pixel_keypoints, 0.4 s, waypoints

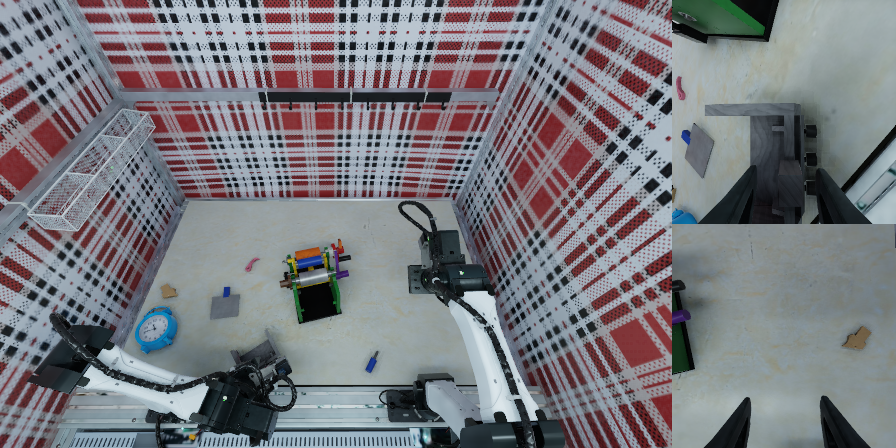R 225 146 763, -1 18 98, 100 -1 1, 51. L -196 373 756, 14 -5 99, 46 89 -3, 42. Camera 879, 0 -65 -76

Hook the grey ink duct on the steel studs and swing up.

R601583500570583500599582500 L405756499433729498421697499
